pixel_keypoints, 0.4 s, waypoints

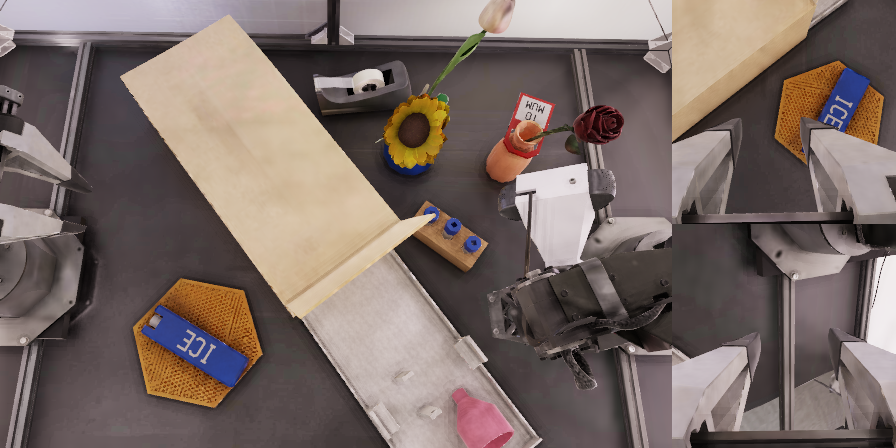R 258 88 513, 54 12 83, 84 -17 -52, 38. L -231 -16 455, 57 25 78, -1 96 -30, 32. Camera 773, 1 -30 -95

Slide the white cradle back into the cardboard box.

R751894543697791540750774567 L108403500235519499245430501
